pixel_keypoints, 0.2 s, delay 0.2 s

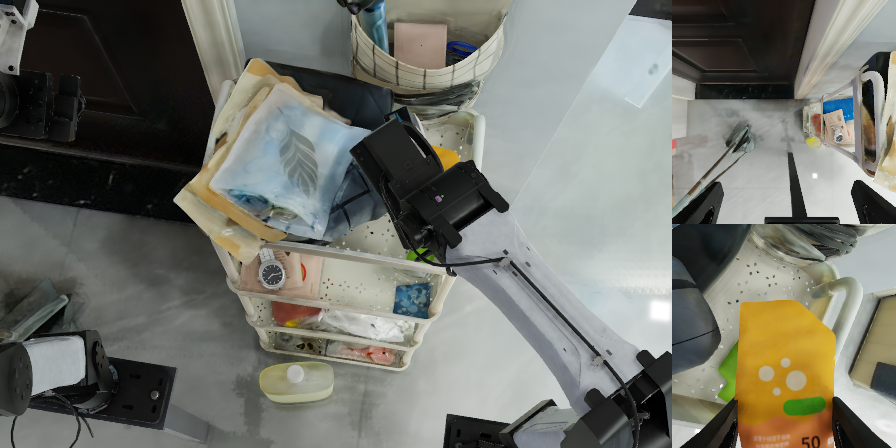R 130 -31 951, 23 -14 96, 89 -37 -26, 65. L -329 -136 857, 6 -14 99, 99 15 -4, 94. Camera 1299, 0 -32 -95

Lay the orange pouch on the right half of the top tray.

R593478511573485509633449512 L148313500254326500151303500
